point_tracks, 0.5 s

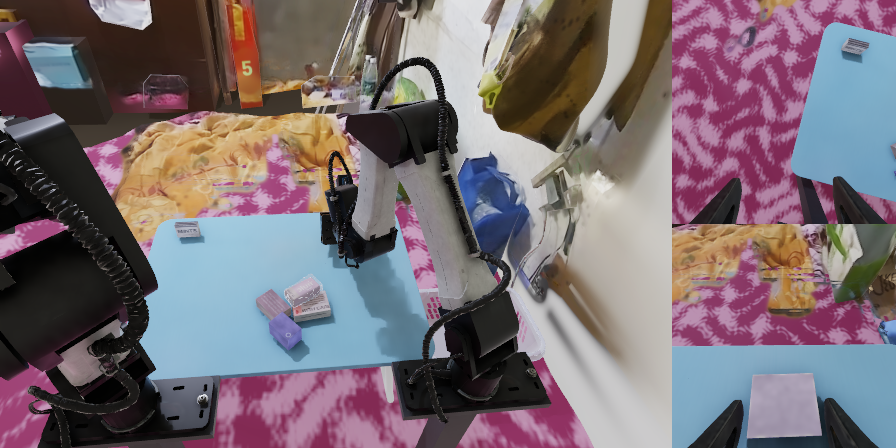R 12 -5 939, -10 -18 98, 99 -5 9, 57. L -409 -5 551, -19 39 90, 93 -21 29, 64. Camera 649, 4 -74 -67
0: (347.9, 232.2, 0.821)
1: (324.7, 222.5, 0.935)
2: (357.4, 220.8, 0.942)
10: (-14.9, 177.3, 0.443)
11: (71.9, 214.3, 0.563)
12: (1.4, 227.3, 0.539)

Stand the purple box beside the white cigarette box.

0: (347.3, 210.4, 0.795)
1: (318.0, 196.7, 0.902)
2: (359.1, 196.8, 0.915)
10: (82.0, 169.1, 0.525)
11: (131.8, 225.0, 0.624)
12: (93.1, 211.5, 0.627)
